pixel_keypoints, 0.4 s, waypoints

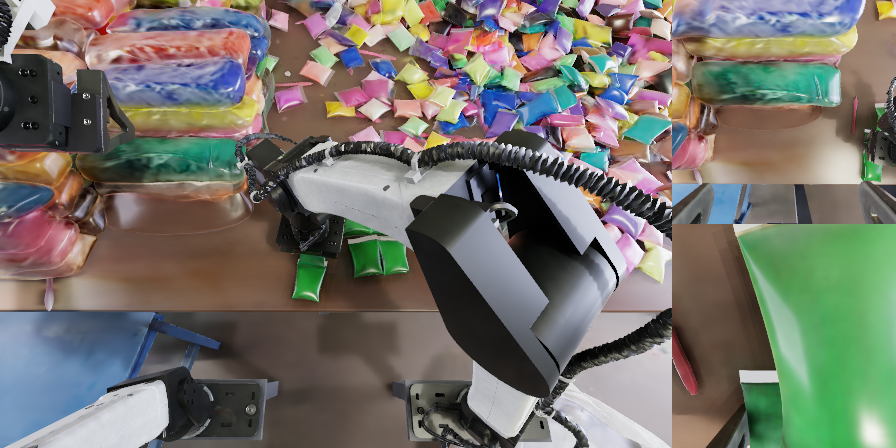R -40 46 574, 0 43 90, 99 13 -6, 47. L -263 -96 314, -2 -5 100, 100 1 2, 94. Camera 552, 0 -43 -90

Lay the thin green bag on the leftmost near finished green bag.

R466523396457561416492568416 L112287499
